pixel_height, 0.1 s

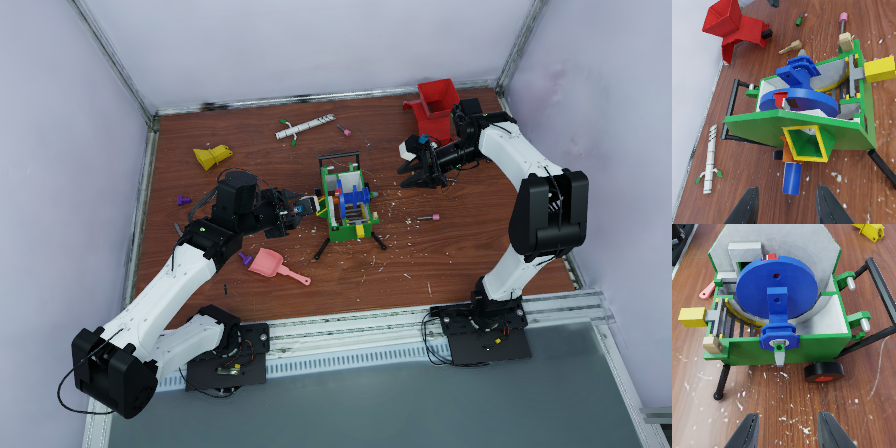R 146 760 517, -82 57 -6, -8 -1 100, 32. L -95 730 426, 63 54 56, 22 56 -80, 32. Camera 936, -2 89 46, 100 2 0

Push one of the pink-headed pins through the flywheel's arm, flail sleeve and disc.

R422184165499499491501 L300206204499500500500
